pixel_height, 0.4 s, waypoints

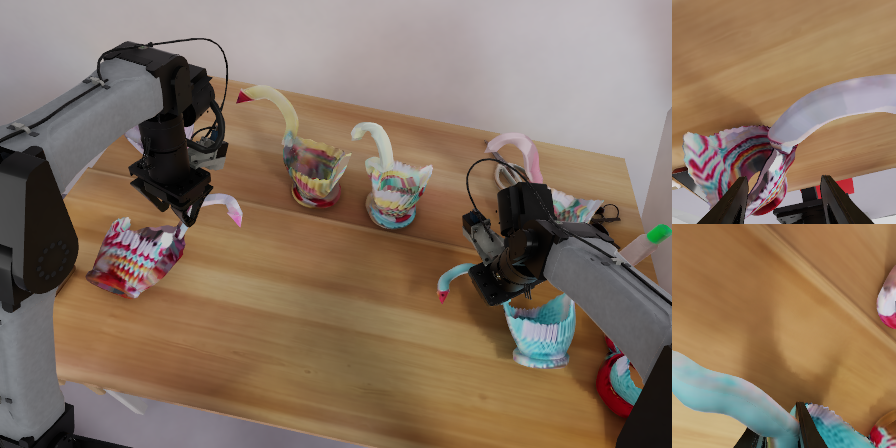R 337 638 333, 19 95 26, 88 -28 37, 21. L -197 587 410, -4 99 -15, 86 -4 -50, 53. Camera 715, 8 82 57, 99 -10 0

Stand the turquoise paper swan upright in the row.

R491269112533478506498 L178212128500500500501
